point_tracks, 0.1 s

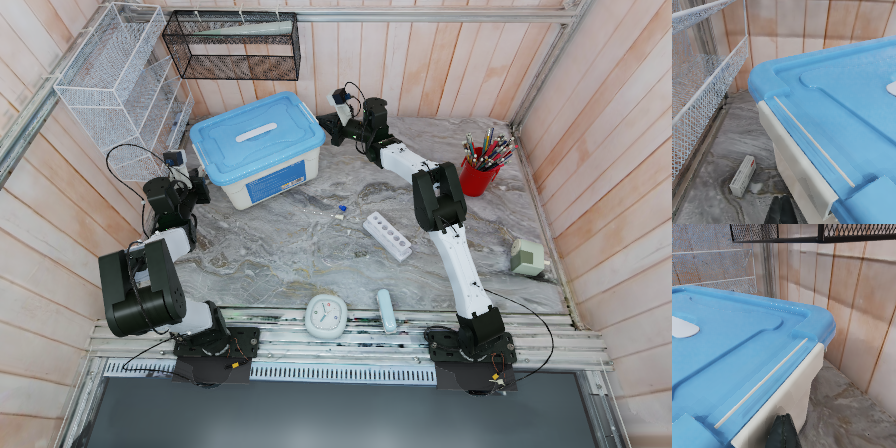R -49 -301 1018, -89 -34 31, 45 -74 49, 0. L -368 -134 920, -1 -72 70, 100 -4 -2, 0. Camera 880, -1 -52 -86
0: (356.8, 130.4, 0.981)
1: (317.4, 121.9, 1.013)
2: (320.7, 117.8, 1.023)
10: (181.8, 203.9, 0.837)
11: (199.0, 172.7, 0.920)
12: (191.4, 173.1, 0.921)

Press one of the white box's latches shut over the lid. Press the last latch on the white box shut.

0: (364.3, 123.1, 0.957)
1: (322.7, 115.3, 0.982)
2: (325.6, 110.7, 0.992)
10: (176.0, 206.4, 0.827)
11: (195.4, 174.1, 0.909)
12: (187.8, 174.1, 0.909)
